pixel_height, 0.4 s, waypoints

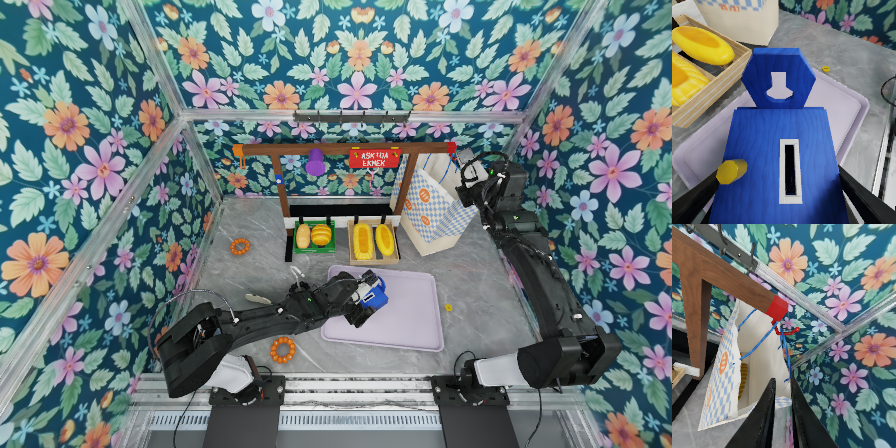R 371 502 577, 9 29 95, 83 -55 9, 18. L 93 776 340, 65 64 40, 55 -3 -84, 81. Camera 901, 1 78 63, 100 -1 0

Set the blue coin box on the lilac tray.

R470176399500500500499 L369296088507510495489
